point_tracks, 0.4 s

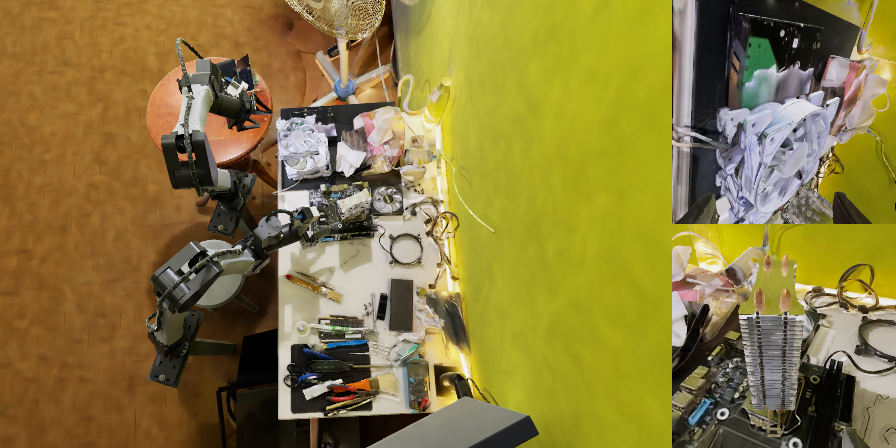R -29 -12 1223, 89 -34 31, 43 86 -27, 61. L -211 -305 1250, 74 11 67, 64 -44 -64, 60. Camera 1255, 0 -29 -96
0: (286.3, 234.8, 1.185)
1: (319.6, 207.5, 1.233)
2: (331.8, 232.4, 1.212)
10: (224.7, 106.2, 1.171)
11: (270.1, 109.7, 1.225)
12: (255.3, 126.2, 1.276)

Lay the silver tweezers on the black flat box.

0: (277.7, 239.1, 1.143)
1: (314.3, 218.4, 1.206)
2: (321.3, 242.5, 1.195)
10: (221.4, 116.0, 1.221)
11: (265.6, 106.7, 1.235)
12: (260.4, 122.7, 1.305)
